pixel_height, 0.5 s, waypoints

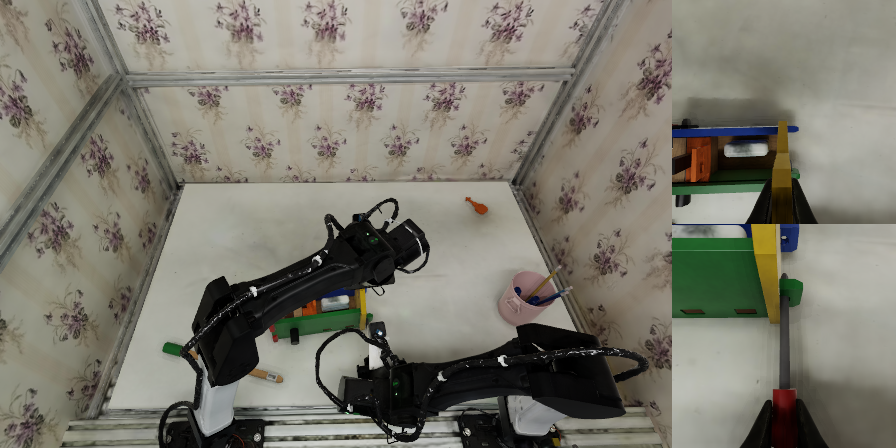R 89 834 298, -9 70 71, 99 -2 14, 17. L 58 686 435, -6 86 50, 99 -1 14, 12. Camera 875, 0 77 64, 100 0 0

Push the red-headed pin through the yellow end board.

R374352040500499501485 L362272189500500500488
